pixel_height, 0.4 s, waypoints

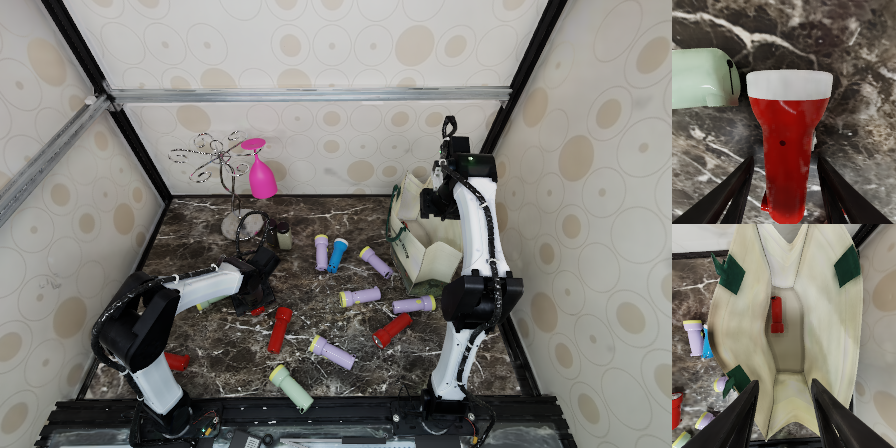R 264 611 545, 2 94 35, 100 0 -5, 55. L -229 863 410, -11 98 18, 90 2 44, 66. Camera 878, 1 77 64, 100 -1 0

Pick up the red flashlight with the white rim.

R434215267500500500499 L256302017502501499488
